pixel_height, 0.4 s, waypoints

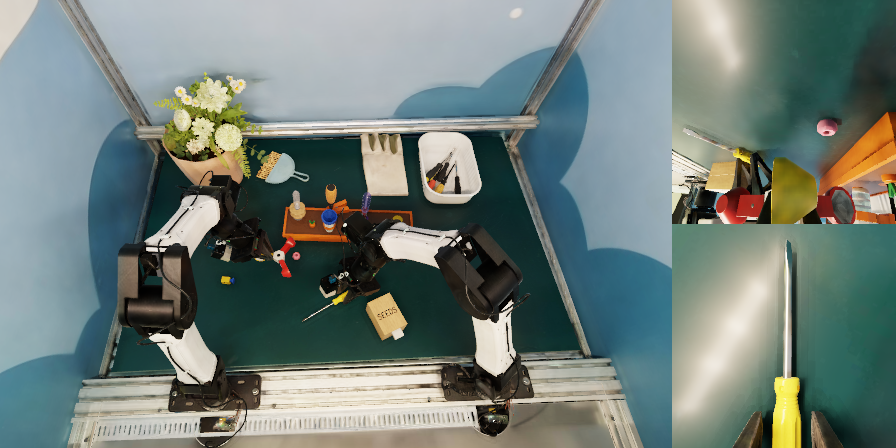R 27 917 310, -45 83 -34, -52 7 85, 32. L -164 841 388, 52 85 -8, 3 8 100, 12. Camera 935, 1 87 49, 100 -1 0

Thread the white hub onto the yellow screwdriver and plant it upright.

R344295017500500500497 L268255094500500500488
